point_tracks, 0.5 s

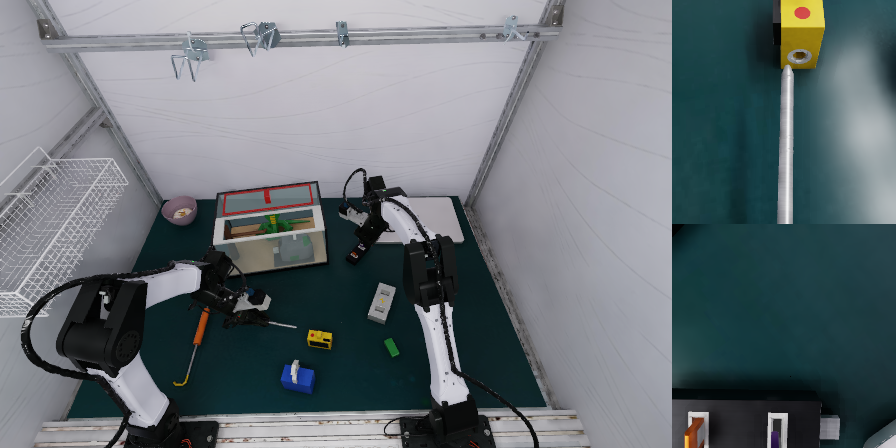R 83 51 1025, -26 47 84, 60 -60 53, 2. L -192 256 853, 76 53 37, -19 73 -66, 16. Camera 856, -2 -67 -74
0: (376.1, 222.1, 0.924)
1: (360.3, 242.4, 1.019)
2: (364.2, 238.0, 1.031)
10: (222.8, 300.6, 0.809)
11: (261.0, 327.2, 0.841)
12: (265.6, 314.5, 0.865)

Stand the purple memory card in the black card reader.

0: (375.9, 223.2, 0.930)
1: (360.4, 243.3, 1.025)
2: (363.9, 239.3, 1.035)
10: (222.8, 300.6, 0.809)
11: (262.0, 324.4, 0.846)
12: (264.6, 317.3, 0.859)
